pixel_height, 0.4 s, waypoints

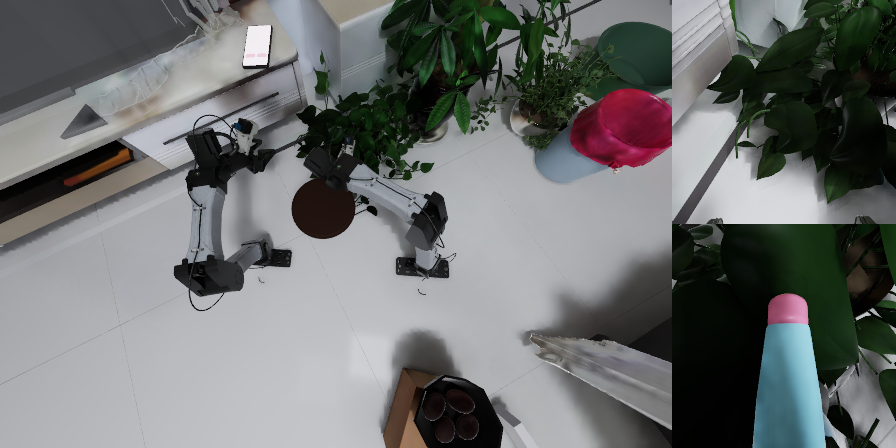R 9 697 391, 17 76 63, 96 0 -27, 32. L -251 608 421, 57 46 68, 77 -2 -63, 60. Camera 882, -4 97 26, 100 4 0

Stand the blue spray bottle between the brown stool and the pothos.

R341162193513520494468 L282152242502530496508
